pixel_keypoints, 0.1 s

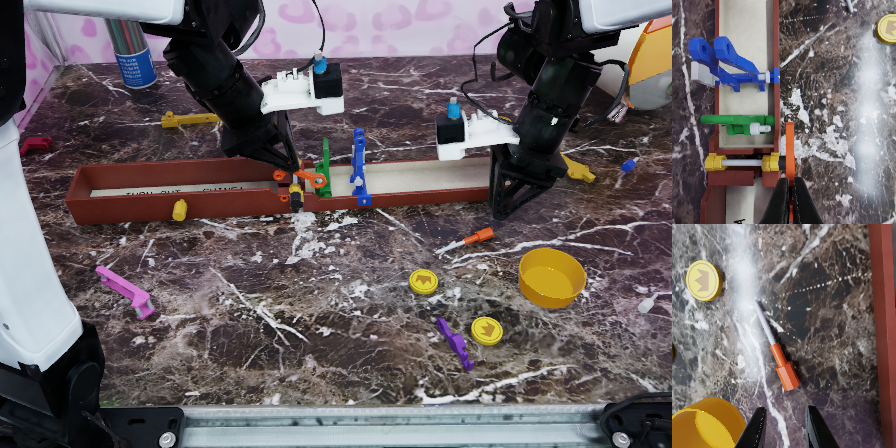R 204 -25 695, -28 80 53, 9 -53 85, 24. L -57 -77 686, 49 58 65, 6 73 -69, 5. Camera 540, -2 -70 -72

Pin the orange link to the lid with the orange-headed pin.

R713339500670481499657456492 L394301500454415503454399498
